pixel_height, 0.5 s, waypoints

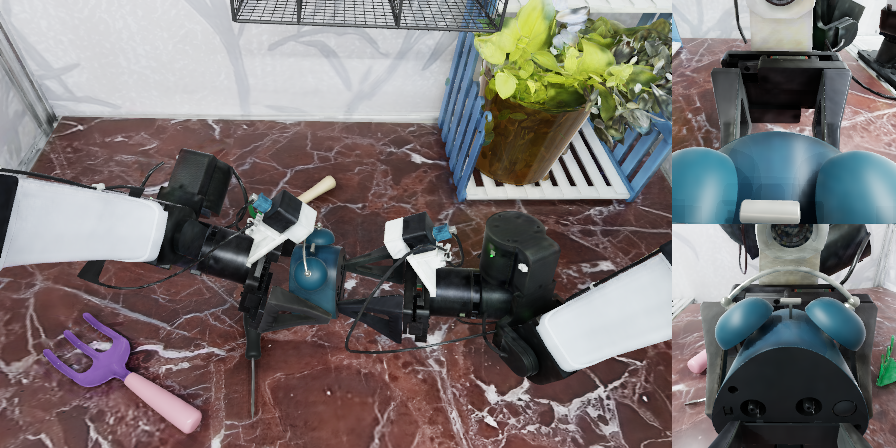R 29 473 297, -98 12 13, 14 4 99, 57. L -5 473 302, 95 27 -14, -13 -5 -99, 88. Camera 570, 1 77 64, 100 -2 0

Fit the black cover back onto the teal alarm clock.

R350287097500499500511 L326283097501502499482
